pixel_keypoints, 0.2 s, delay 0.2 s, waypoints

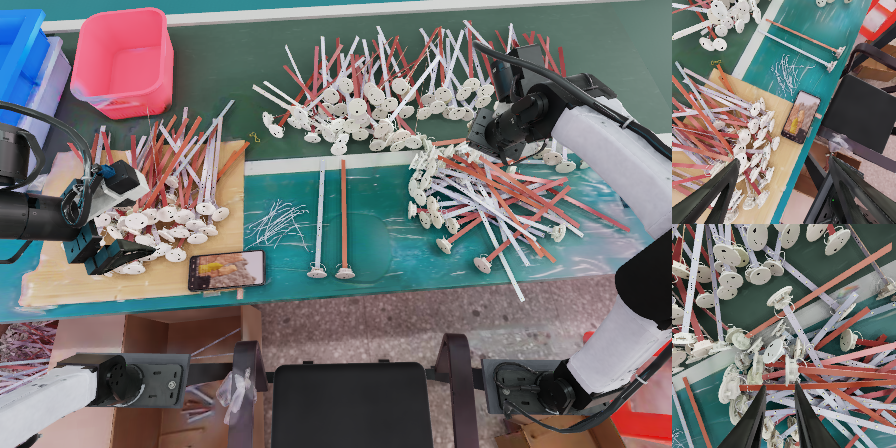R 296 -162 694, 2 1 100, 92 40 -2, 26. L -313 3 527, 46 9 88, 49 80 -34, 91. Camera 708, 0 -37 -93

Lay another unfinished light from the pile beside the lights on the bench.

R666369535627385529649400529 L209491501313549501292460502
